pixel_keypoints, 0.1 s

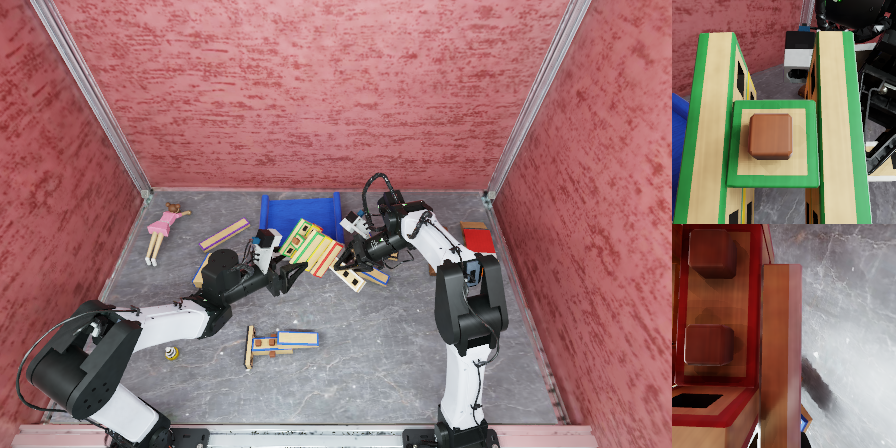R 11 103 877, -82 46 34, 51 30 81, 15. L -96 81 861, 79 -36 50, 62 50 -60, 62. Camera 893, 0 -64 -77

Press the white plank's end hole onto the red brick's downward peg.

R546533505503565516507568501 L413583491463557505454542476
